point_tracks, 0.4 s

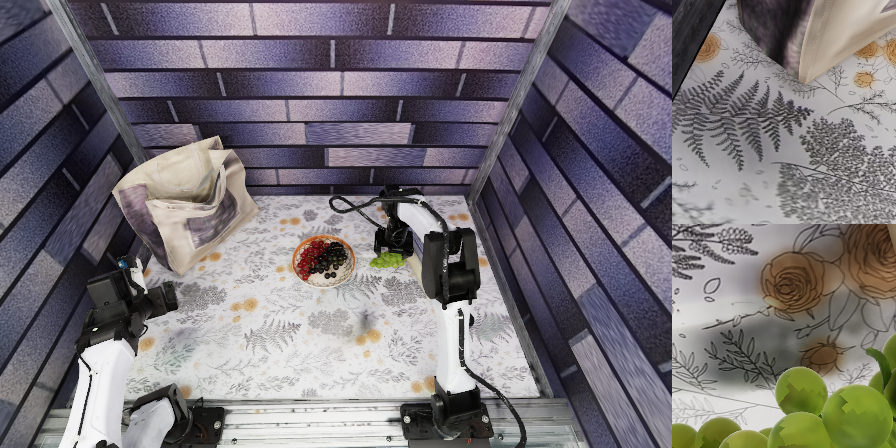R 168 97 986, 0 65 76, 99 10 -9, 66. L -455 175 792, -25 -9 96, 94 -24 22, 94. Camera 870, 1 -65 -76
0: (396.5, 230.9, 0.895)
1: (376.8, 254.1, 0.990)
2: (405.1, 257.3, 0.982)
10: (133.8, 312.7, 0.676)
11: (175.6, 288.6, 0.804)
12: (125.9, 302.2, 0.779)

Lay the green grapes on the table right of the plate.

0: (395.7, 235.3, 0.913)
1: (376.4, 258.0, 1.006)
2: (402.5, 261.1, 1.001)
10: (133.8, 312.7, 0.676)
11: (175.7, 288.6, 0.804)
12: (125.9, 302.2, 0.779)
